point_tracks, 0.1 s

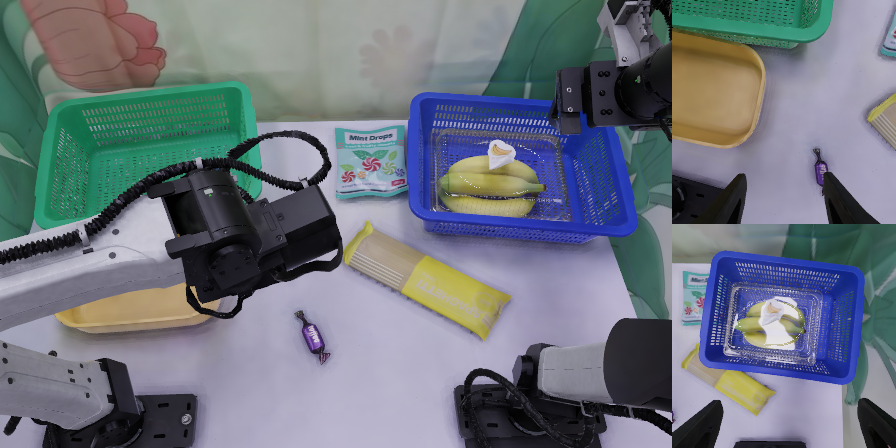R 302 -127 600, -2 5 100, 100 -4 2, 94. L -119 49 651, -15 8 99, 95 -25 16, 56. Camera 768, 0 -50 -87
0: (663.8, 81.3, 0.480)
1: (547.8, 116.3, 0.599)
2: (645.2, 112.7, 0.601)
10: (237.2, 262.2, 0.533)
11: (270.7, 255.2, 0.657)
12: (211.1, 271.4, 0.645)

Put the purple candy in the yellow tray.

10: (264.1, 279.4, 0.539)
11: (286.4, 263.7, 0.664)
12: (229.3, 285.5, 0.649)
